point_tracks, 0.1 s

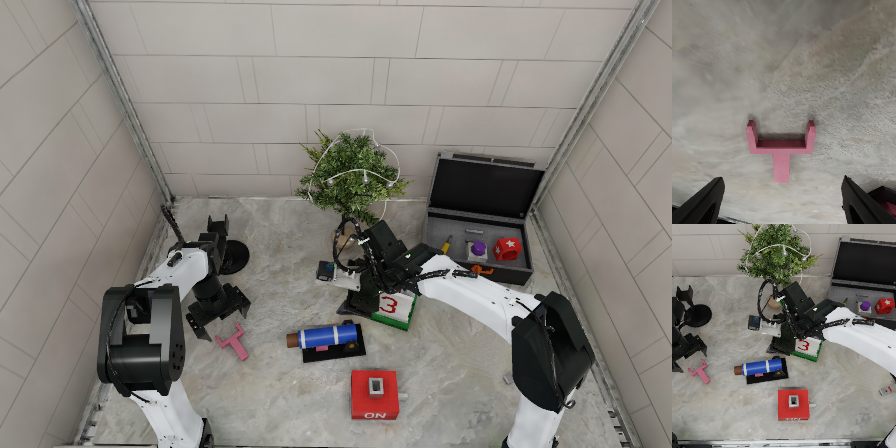R 16 161 877, -58 41 71, -10 83 -55, 69. L -257 238 924, 7 72 69, 77 -47 42, 87. Camera 922, 1 -65 -76
0: (378.5, 280.0, 0.793)
1: (344.7, 278.3, 0.902)
2: (341.2, 315.7, 0.853)
10: (211.7, 295.4, 0.841)
11: (246.0, 312.8, 0.947)
12: (205.4, 339.3, 0.902)

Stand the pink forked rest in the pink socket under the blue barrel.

0: (355.6, 297.9, 0.813)
1: (319.3, 302.3, 0.910)
2: (322.2, 339.9, 0.855)
10: (211.7, 295.4, 0.841)
11: (246.2, 312.7, 0.947)
12: (205.2, 339.5, 0.902)
